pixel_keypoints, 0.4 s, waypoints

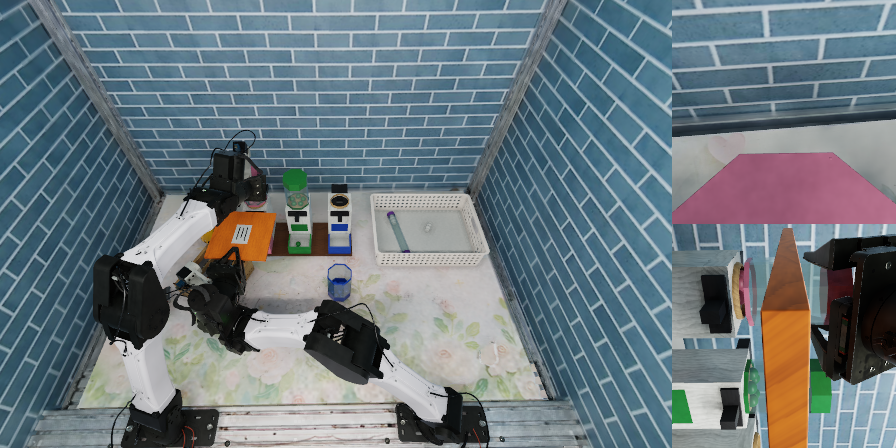R -244 68 801, 7 -77 63, 0 -63 -77, 6. L -238 -117 917, 4 -31 95, 100 4 -3, 65. Camera 867, 0 -64 -77

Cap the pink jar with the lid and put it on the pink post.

R387609504402546500400539507 L402453502427440502405438501
